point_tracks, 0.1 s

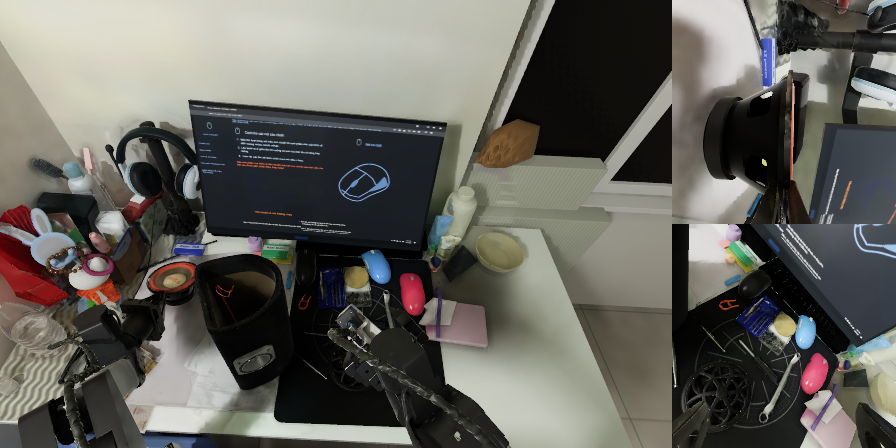R 69 192 651, -20 -27 94, 73 -68 -4, 93. L -407 168 838, 7 -47 88, 1 -88 -48, 7. Camera 872, 2 -66 -75
0: (398.4, 374.9, 0.538)
1: (351.2, 351.2, 0.653)
2: (397.5, 309.6, 0.648)
10: (131.5, 334.7, 0.732)
11: (159.6, 291.8, 0.831)
12: (162.2, 300.9, 0.844)

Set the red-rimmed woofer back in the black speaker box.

0: (390.2, 377.0, 0.539)
1: (344.7, 345.9, 0.655)
2: (389.4, 304.2, 0.639)
10: (122.6, 324.5, 0.695)
11: (152.0, 279.6, 0.792)
12: (153.9, 286.4, 0.802)
